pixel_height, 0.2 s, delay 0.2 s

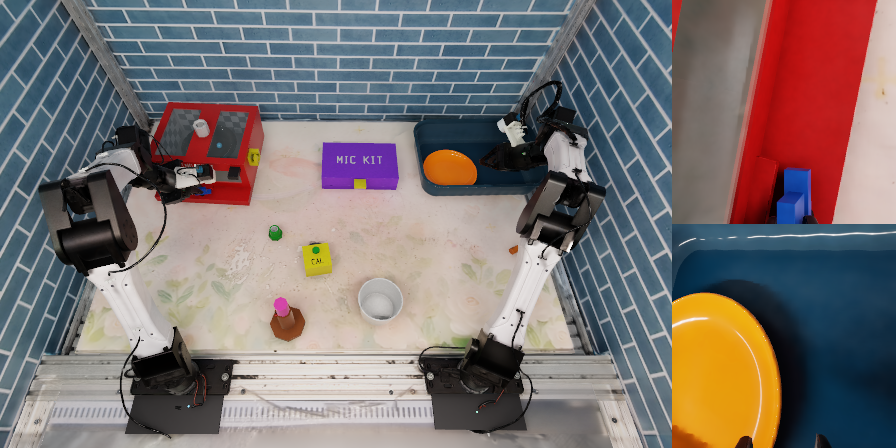R 429 773 665, -47 76 46, 88 39 25, 27. L -358 782 573, 42 83 36, 14 33 -93, 11. Camera 833, 1 86 51, 100 -1 0

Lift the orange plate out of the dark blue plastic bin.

R480164046501499500499 L198189050500500500489
